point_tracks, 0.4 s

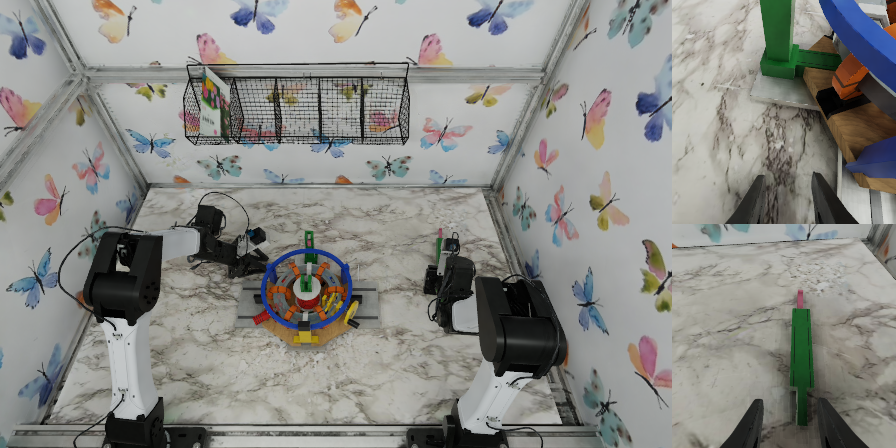R 276 118 985, 10 -32 94, 99 9 -7, 42. L -196 108 1008, 77 29 57, 17 76 -62, 35. Camera 883, 0 -63 -78
0: (448.8, 291.0, 0.872)
1: (428.3, 267.6, 0.987)
2: (452.1, 269.8, 0.983)
10: (221.9, 252.9, 0.940)
11: (264.2, 272.4, 0.991)
12: (263.2, 255.6, 1.025)

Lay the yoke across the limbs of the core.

0: (449.1, 290.8, 0.886)
1: (430.7, 266.4, 1.000)
2: (454.6, 269.4, 0.994)
